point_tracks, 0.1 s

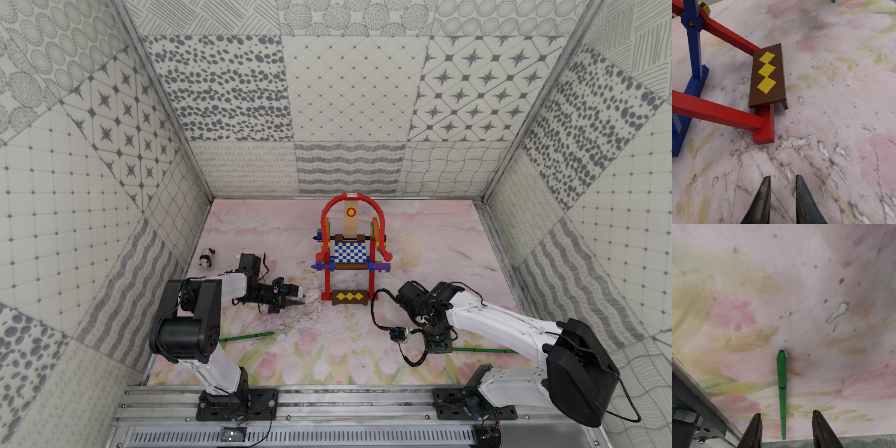R 278 325 797, 26 61 75, 4 -78 63, 36. L -109 231 881, 85 27 45, -6 90 -42, 18. Camera 881, 0 -64 -77
0: (436.4, 326.4, 0.708)
1: (438.3, 352.1, 0.780)
2: (434.6, 331.3, 0.814)
10: (262.6, 293.2, 0.827)
11: (299.8, 305.8, 0.873)
12: (301.1, 293.1, 0.889)

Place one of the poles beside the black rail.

0: (436.3, 327.5, 0.713)
1: (438.1, 352.9, 0.785)
2: (434.5, 332.5, 0.820)
